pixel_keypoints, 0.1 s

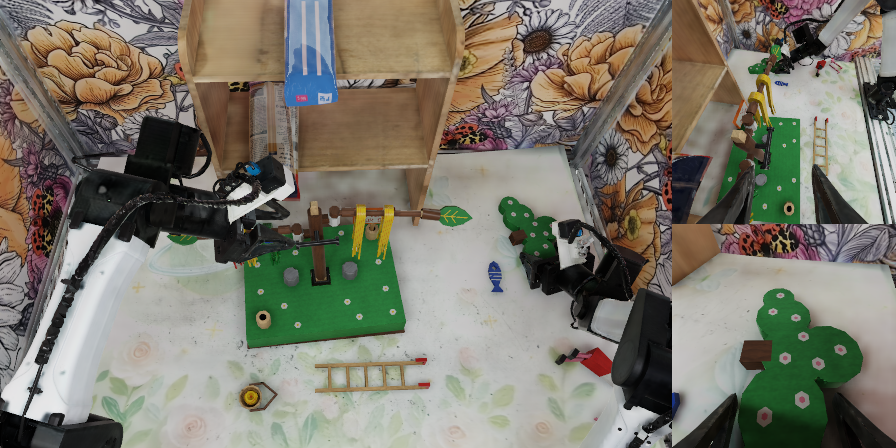R 424 59 1038, -27 -46 85, 95 -25 17, 78. L -73 6 692, 81 17 56, 19 83 -52, 45. Camera 926, 1 -53 -85

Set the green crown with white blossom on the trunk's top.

R742590502686550505720535501 L364483500451538498444475502
